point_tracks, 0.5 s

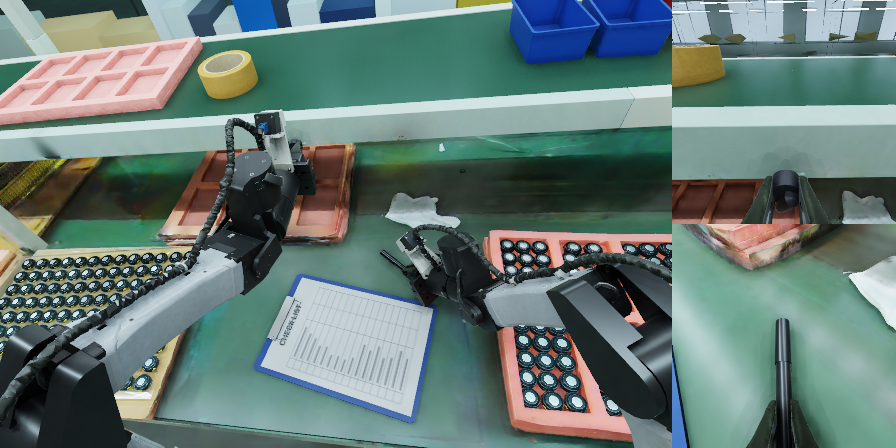R 160 103 806, -45 -7 89, 74 -58 33, 12. L -75 -133 643, 12 -74 66, 98 0 -18, 20. Camera 708, -15 -64 -75
0: (448.6, 282.8, 0.699)
1: (404.0, 275.8, 0.801)
2: (413.8, 266.8, 0.811)
10: (277.4, 195.0, 0.564)
11: (303.9, 147.3, 0.640)
12: (282.1, 148.1, 0.647)

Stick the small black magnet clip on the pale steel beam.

0: (448.5, 282.8, 0.699)
1: (405.0, 274.8, 0.802)
2: (412.8, 267.7, 0.810)
10: (276.8, 192.8, 0.568)
11: (297.5, 145.6, 0.645)
12: (286.6, 146.1, 0.648)
